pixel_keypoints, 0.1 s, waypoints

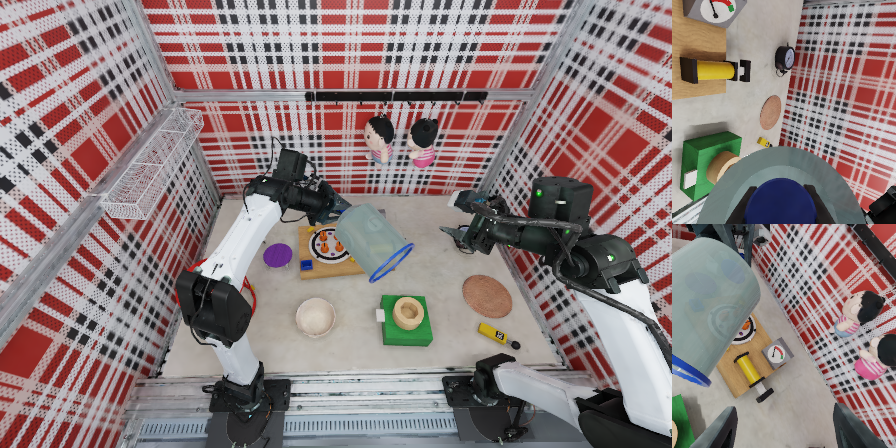R 251 -17 587, -58 -25 77, 47 -88 7, 63. L 24 -37 724, 82 17 54, 49 -70 -52, 31. Camera 837, 1 -66 -75

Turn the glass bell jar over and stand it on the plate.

R656483608602517593608465614 L470459502510462528501472525
